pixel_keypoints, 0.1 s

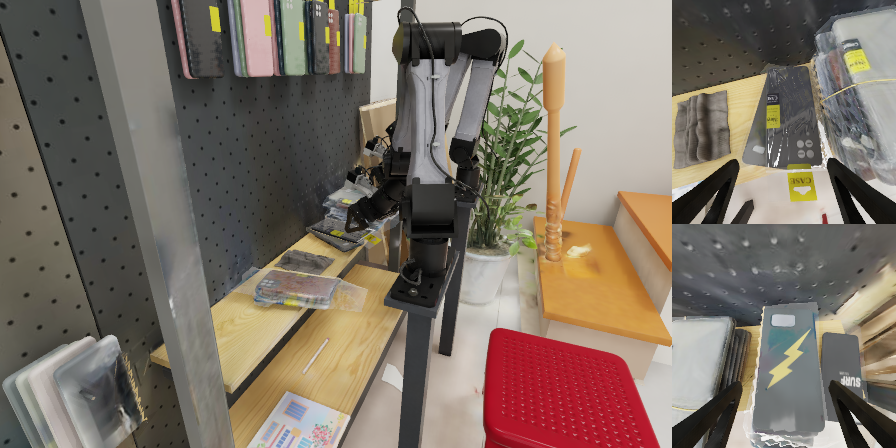R 127 -131 1181, -60 52 61, 51 -34 79, 92. L 63 -4 966, -51 52 69, 66 -28 70, 92. Camera 448, -1 -92 -39

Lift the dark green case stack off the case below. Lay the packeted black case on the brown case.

R565406500530445501545433500 L551459510534485510509504510
